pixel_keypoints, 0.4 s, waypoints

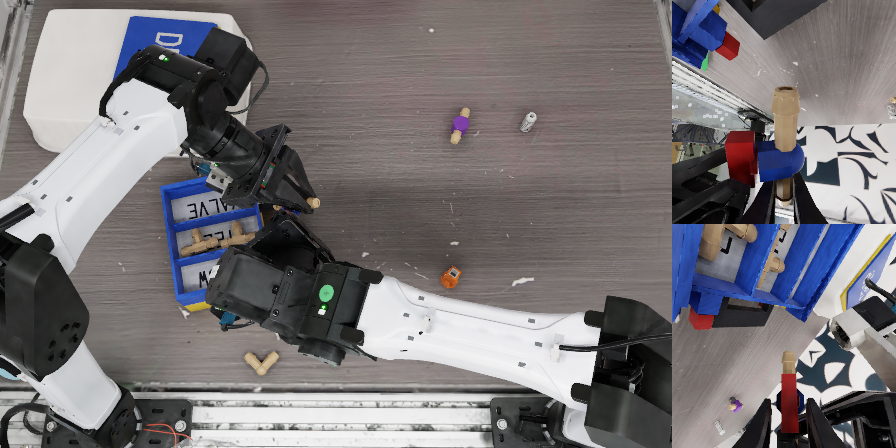R -61 2 729, -16 -50 85, -60 -64 -49, 26. L -40 -29 728, 67 50 55, 36 -86 36, 14. Camera 851, -2 -33 -94

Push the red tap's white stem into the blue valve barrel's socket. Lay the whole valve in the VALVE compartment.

R462630475472567485446526487 L395384499472458494466478500
